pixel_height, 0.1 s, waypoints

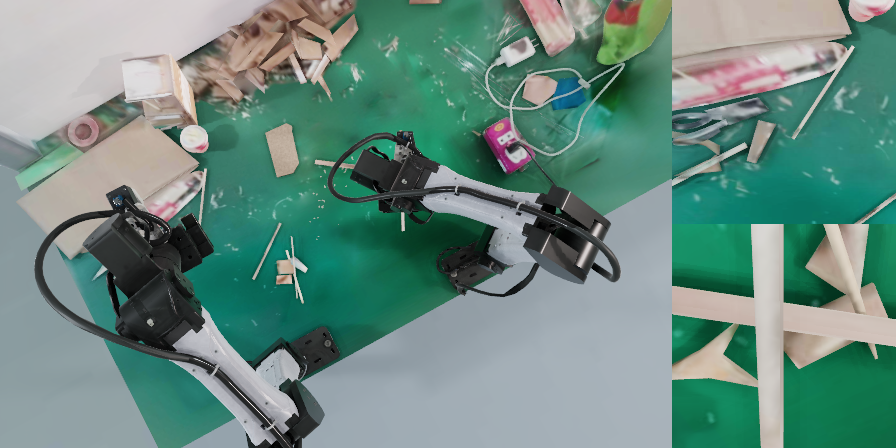R 127 1181 175, 5 100 8, 100 -5 2, 5. L -267 924 70, -23 89 40, 88 1 48, 92. Camera 1225, 0 99 10, 100 0 0

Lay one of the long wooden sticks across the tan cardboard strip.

R399194056502500503495 L162241301
